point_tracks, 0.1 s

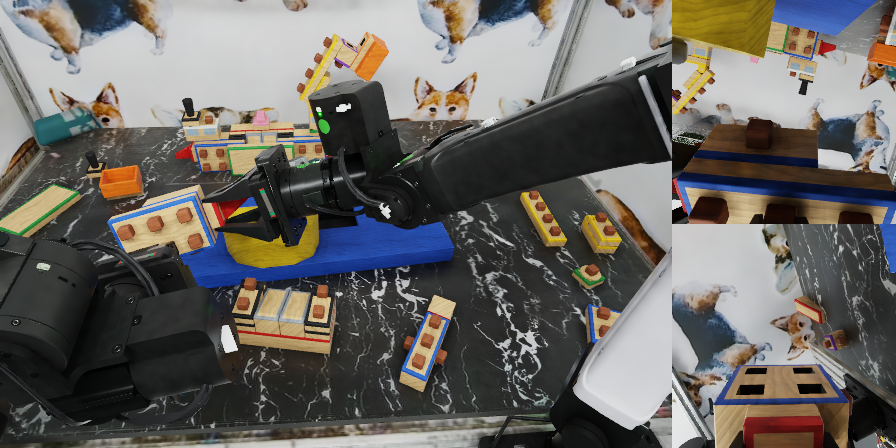R -135 -15 499, -96 18 22, 25 88 39, 31. L -185 33 462, -8 -43 90, -97 25 3, 14. Camera 505, 0 -74 -67
0: (317.9, 190.4, 0.473)
1: (211.6, 190.7, 0.489)
2: (227.5, 230.1, 0.509)
10: (122.6, 326.5, 0.354)
11: (149.0, 258.5, 0.463)
12: (179.0, 250.9, 0.461)

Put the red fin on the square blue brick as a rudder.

0: (309.4, 197.7, 0.460)
1: (203.9, 216.3, 0.476)
2: (211.2, 231.9, 0.484)
10: (134.1, 315.7, 0.340)
11: (172.6, 243.8, 0.449)
12: (189.3, 237.5, 0.445)
